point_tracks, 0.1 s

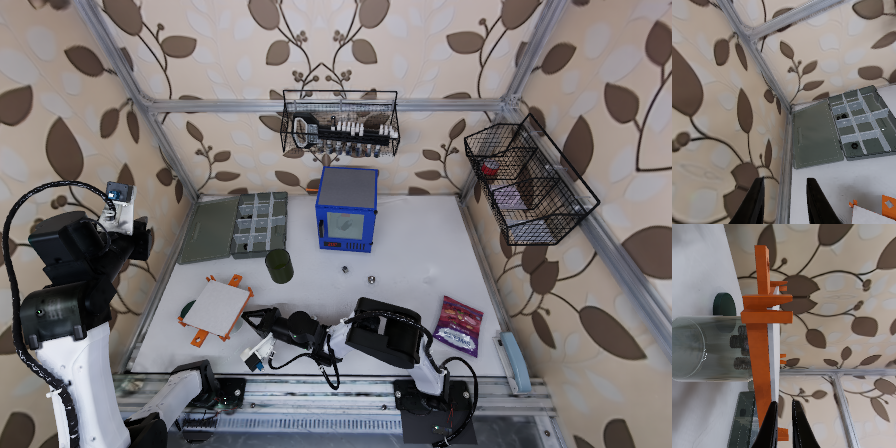R -240 251 779, -94 -23 23, -2 -65 -76, 9. L -417 -7 594, -22 -48 85, 93 17 34, 29. Camera 895, -2 -63 -78
0: (287.5, 330.7, 0.752)
1: (248.8, 318.7, 0.790)
2: (246.0, 314.3, 0.768)
10: (108.1, 253.5, 0.492)
11: (147.9, 222.5, 0.602)
12: (120.1, 218.4, 0.585)

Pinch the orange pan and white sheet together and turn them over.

0: (287.6, 331.0, 0.754)
1: (250.8, 321.8, 0.807)
2: (244.3, 311.5, 0.755)
10: (108.0, 253.5, 0.492)
11: (148.0, 222.5, 0.602)
12: (120.0, 218.4, 0.585)
